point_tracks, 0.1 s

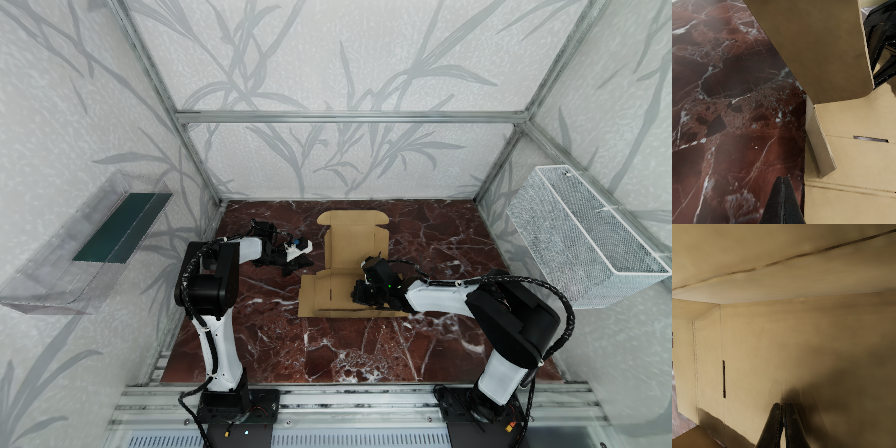R 61 234 822, -51 28 81, 85 32 42, 0. L -90 137 860, 86 24 45, 13 76 -64, 0. Camera 798, 0 -64 -77
0: (378.3, 293.0, 0.725)
1: (352.1, 294.3, 0.818)
2: (357.0, 295.6, 0.826)
10: (276.2, 257.4, 0.806)
11: (310.0, 266.2, 0.854)
12: (309.6, 261.3, 0.866)

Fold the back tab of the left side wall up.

0: (380.4, 297.6, 0.733)
1: (356.6, 300.3, 0.829)
2: (361.7, 301.6, 0.836)
10: (272.8, 256.6, 0.809)
11: (305.8, 264.9, 0.866)
12: (305.2, 260.1, 0.878)
